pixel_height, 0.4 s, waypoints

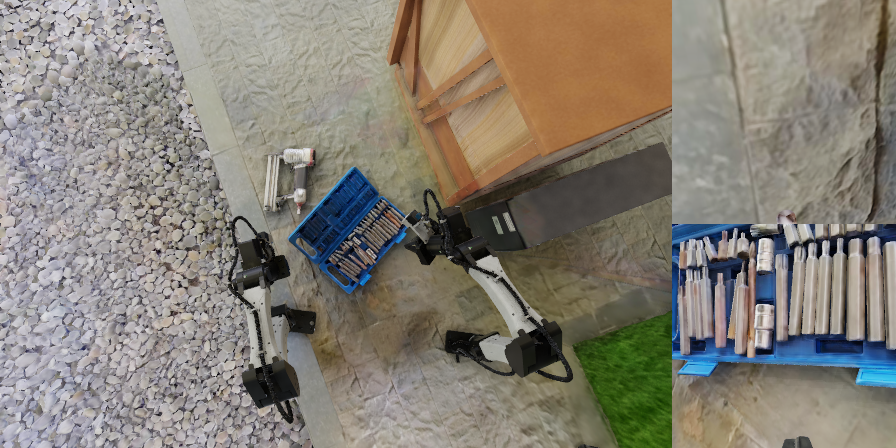R 215 1061 83, -62 79 4, 60 44 67, 0. L -175 1119 26, 20 96 19, 93 -25 27, 12. Camera 1192, 0 99 14, 100 0 0

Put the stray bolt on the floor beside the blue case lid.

R408246132 L284262045514513496496
